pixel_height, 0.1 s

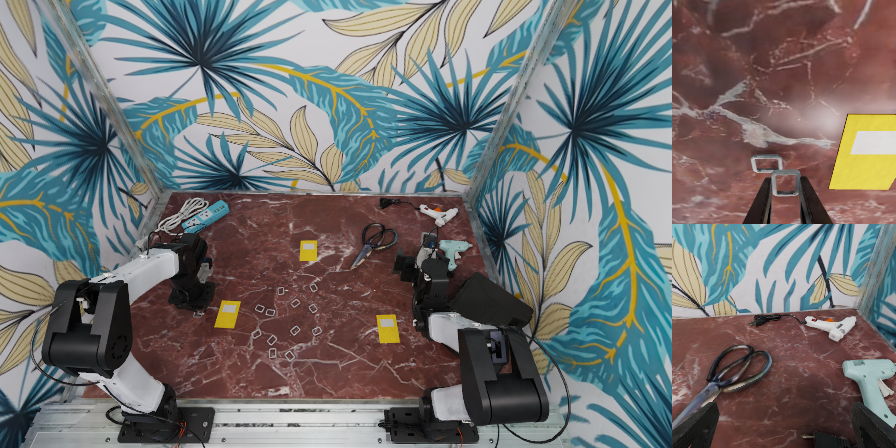R 245 749 512, 8 28 96, 100 2 -8, 92. L -353 849 385, -2 100 -5, 100 2 -5, 18. Camera 882, 2 77 63, 100 -2 0

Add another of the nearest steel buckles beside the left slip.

R417252133 L202308021503496499482
